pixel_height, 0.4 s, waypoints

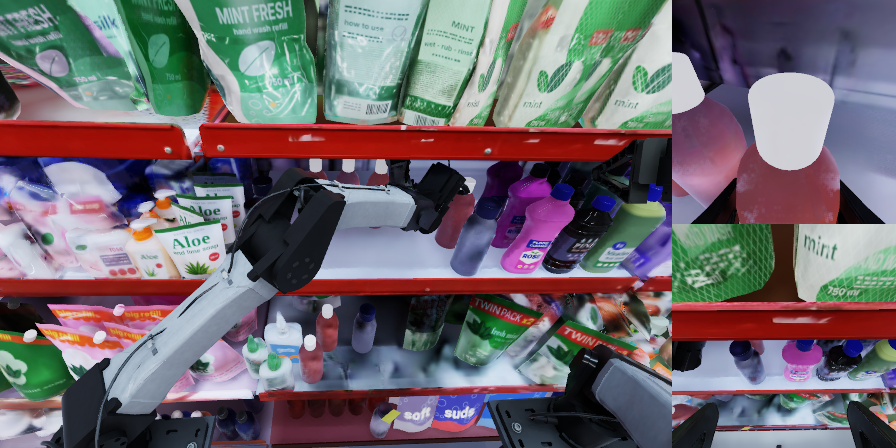R 390 181 329, -2 54 84, 100 -1 3, 92. L 117 389 600, -37 23 90, 93 1 37, 60. Camera 831, 2 64 77, 100 -3 0

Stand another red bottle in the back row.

R636174650 L381187442502501500489
